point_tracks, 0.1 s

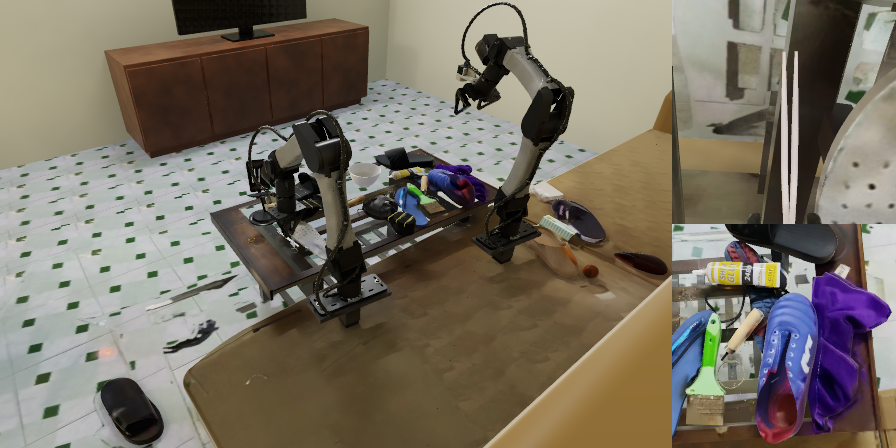R 426 -369 1450, -24 48 84, 87 -27 41, 93. L -146 26 1384, 0 82 57, 76 -37 54, 19. Camera 826, -1 -83 -56
0: (488.3, 80.9, 1.349)
1: (455.1, 111.8, 1.427)
2: (481.8, 106.1, 1.473)
10: (286.0, 199.1, 1.316)
11: (293.5, 230.2, 1.395)
12: (283.1, 235.0, 1.374)

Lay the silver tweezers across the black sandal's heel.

10: (287.1, 201.2, 1.315)
11: (294.8, 232.7, 1.392)
12: (284.5, 237.4, 1.371)
